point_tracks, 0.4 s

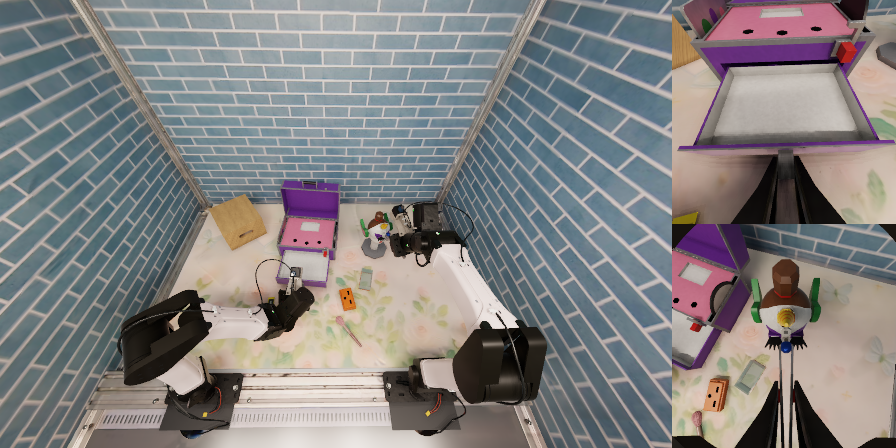R 197 61 748, -21 8 98, 95 -24 22, 17. L -129 225 807, 7 -27 96, 100 7 -5, 16. Camera 801, 1 -64 -77
0: (415.0, 242.5, 0.631)
1: (390.2, 243.9, 0.744)
2: (400.1, 241.0, 0.752)
10: (291.5, 307.5, 0.692)
11: (305.0, 287.0, 0.806)
12: (295.0, 286.2, 0.808)

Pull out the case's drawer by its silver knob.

0: (415.0, 242.6, 0.631)
1: (390.6, 243.8, 0.744)
2: (399.7, 241.2, 0.752)
10: (291.1, 307.3, 0.692)
11: (307.0, 287.3, 0.806)
12: (292.6, 286.1, 0.809)
